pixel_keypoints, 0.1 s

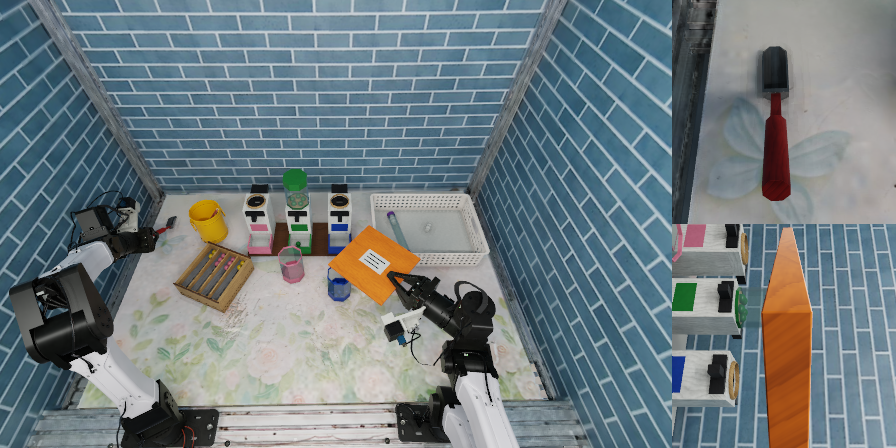R 126 115 723, -74 -52 42, -1 -62 -78, 6. L -547 36 948, -3 -14 99, 100 -5 2, 47. Camera 867, 0 -64 -77

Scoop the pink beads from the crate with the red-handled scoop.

R607630491559581489561574496 L288530506325516506299518504
